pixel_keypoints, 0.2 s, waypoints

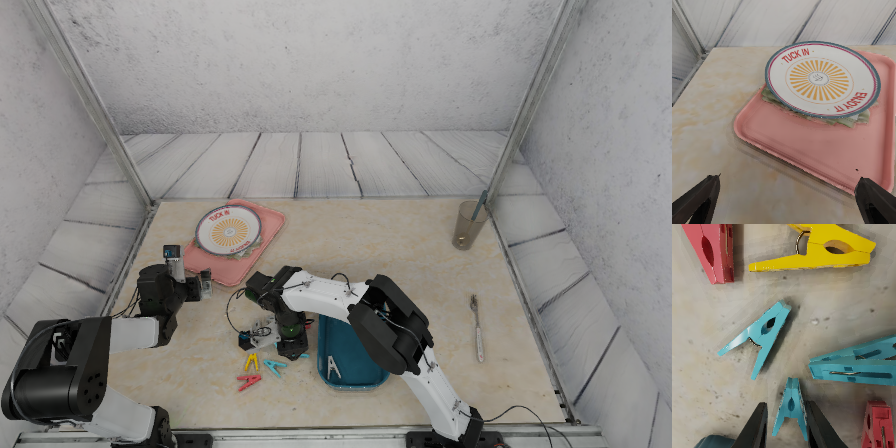R -104 304 870, -2 77 64, -21 -63 75, 30. L -384 129 947, -5 -35 93, 100 -3 5, 93. Camera 875, 0 -67 -74

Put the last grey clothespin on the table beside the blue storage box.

R459622440458687442462654451 L337611500378572500331575500
